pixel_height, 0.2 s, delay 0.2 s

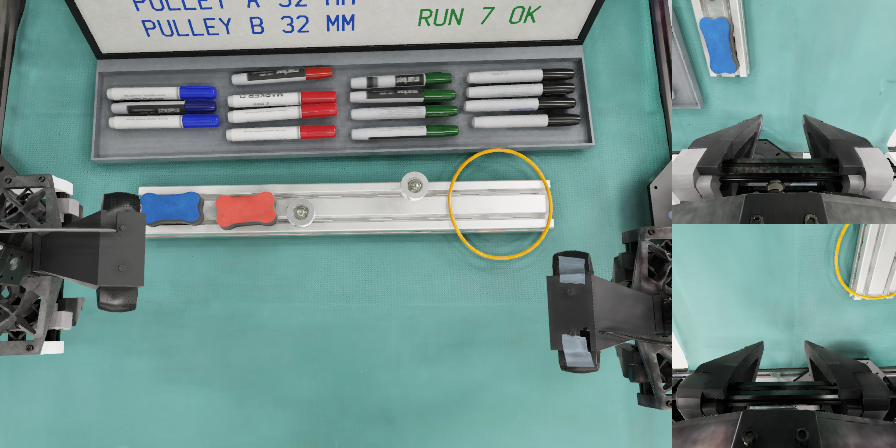R 281 558 16, 2 100 1, 0 -1 100, 46. L -261 547 59, 3 100 0, 4 0 -100, 44. Camera 681, -1 98 20, 100 1 0

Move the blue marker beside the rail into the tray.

R622318123500500500501 L077280122501501505502
